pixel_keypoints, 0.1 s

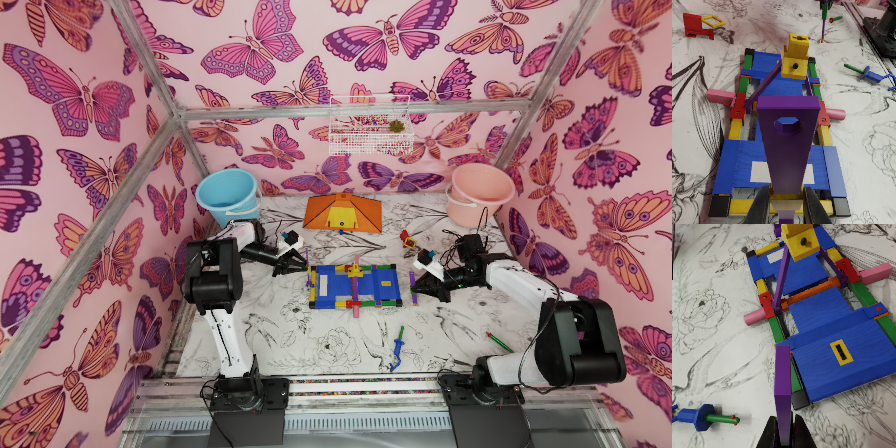R 232 186 810, -78 33 53, 28 -58 77, 8. L -98 130 864, 91 31 26, -1 66 -75, 18. Camera 872, -2 -63 -78

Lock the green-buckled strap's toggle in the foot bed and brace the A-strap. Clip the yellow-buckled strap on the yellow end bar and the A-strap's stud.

R614576505571592492570583482 L432547499470566502470557489
